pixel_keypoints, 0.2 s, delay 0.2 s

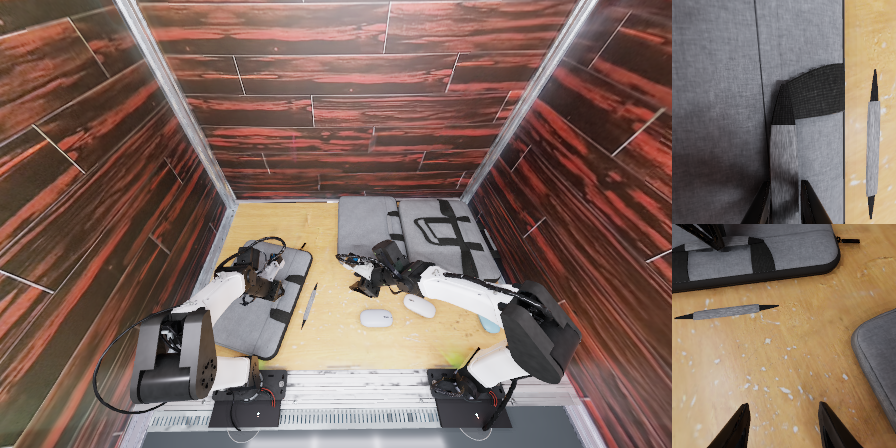R 67 192 746, -64 30 71, 35 -71 61, 51. L -201 238 781, 34 41 85, 91 9 -40, 19. Camera 801, -1 -63 -78

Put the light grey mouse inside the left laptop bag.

R571599489536630447536589472 L422594500445605505440602495
